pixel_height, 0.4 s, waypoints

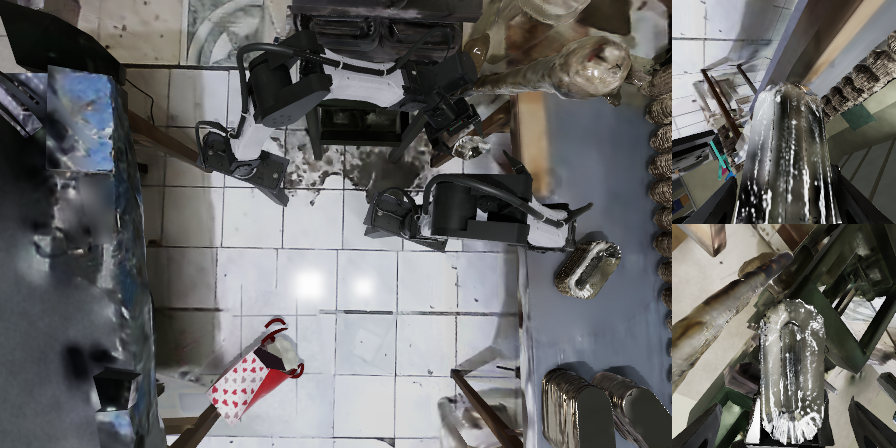R 363 735 177, -13 49 86, -68 59 -43, 91. L 319 739 233, 72 53 -44, 69 -57 44, 67. Camera 860, 3 100 6, 100 -3 0

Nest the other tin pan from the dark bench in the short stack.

R474154087504504499501 L466143118501498500460
